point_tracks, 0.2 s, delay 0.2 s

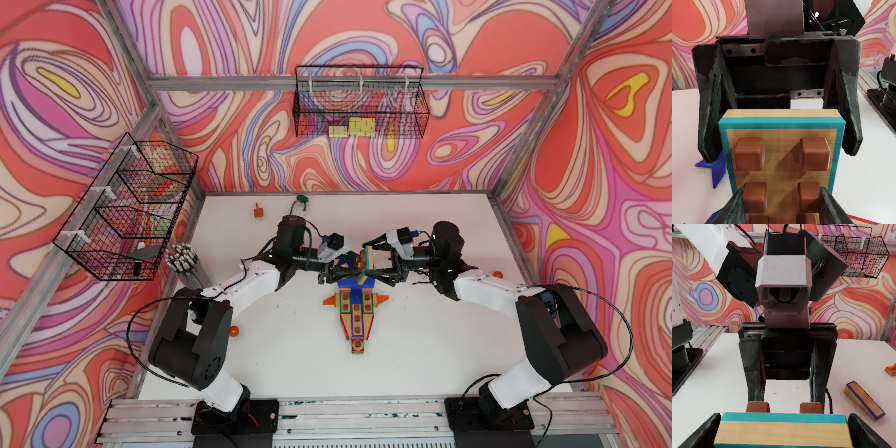R 79 86 769, -100 3 1, -2 -81 59, 76. L 49 103 792, 97 14 17, -1 82 -58, 45. Camera 891, 0 -63 -78
0: (417.4, 257.9, 0.768)
1: (369.9, 277.0, 0.741)
2: (366.8, 242.7, 0.797)
10: (308.2, 259.0, 0.771)
11: (355.6, 276.4, 0.774)
12: (355.0, 253.5, 0.811)

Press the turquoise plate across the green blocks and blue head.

0: (453.2, 264.9, 0.730)
1: (399.2, 274.8, 0.723)
2: (402.3, 243.5, 0.787)
10: (307.9, 258.8, 0.770)
11: (355.2, 267.8, 0.786)
12: (355.0, 260.7, 0.798)
